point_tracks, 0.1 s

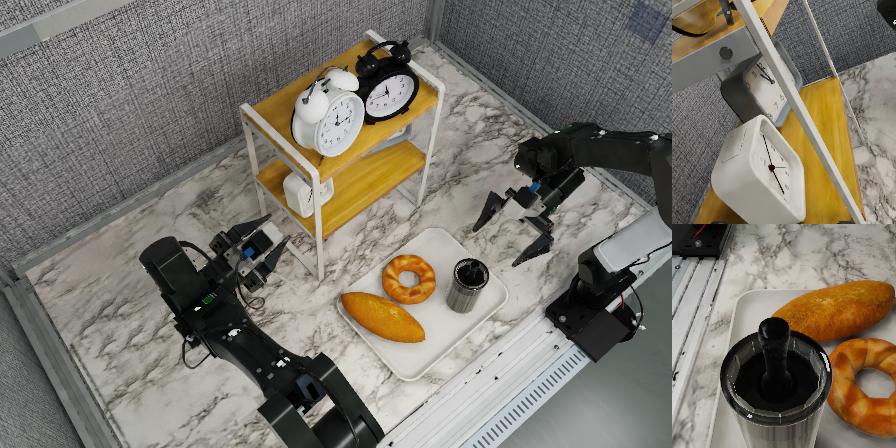R 293 37 1067, -71 70 1, -64 -65 41, 92. L -97 10 933, 66 -60 46, 66 75 5, 42. Camera 1062, 0 -53 -85
0: (544.3, 197.8, 1.066)
1: (520.6, 265.1, 1.043)
2: (474.5, 224.1, 1.090)
10: (218.3, 279.3, 0.878)
11: (287.7, 245.3, 0.934)
12: (261.6, 215.9, 0.931)

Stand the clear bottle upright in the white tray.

0: (547.2, 198.0, 1.059)
1: (524.9, 265.3, 1.030)
2: (477.1, 224.9, 1.080)
10: (218.4, 279.3, 0.878)
11: (287.8, 245.2, 0.934)
12: (261.7, 215.8, 0.931)
